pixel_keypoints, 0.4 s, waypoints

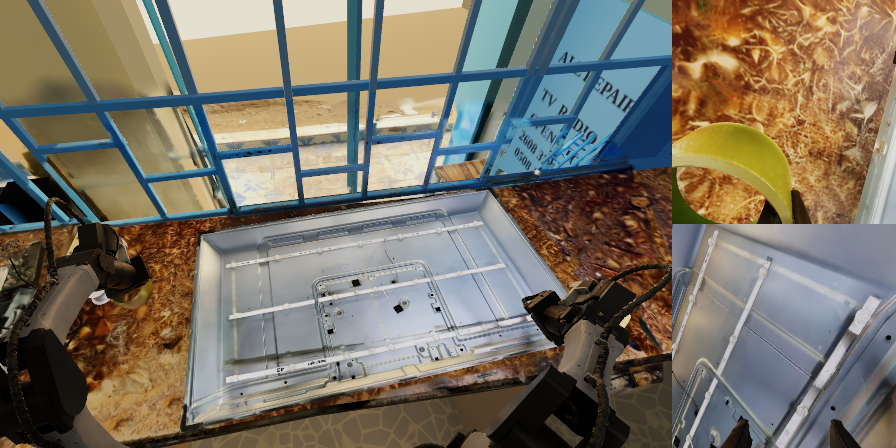R 458 196 803, 2 0 100, 60 80 -1, 46. L -495 143 885, -5 25 97, 87 -46 16, 9. Camera 890, 0 -64 -77

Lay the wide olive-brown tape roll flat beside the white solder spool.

R782649505742628510771663480 L276581568302598550294602550
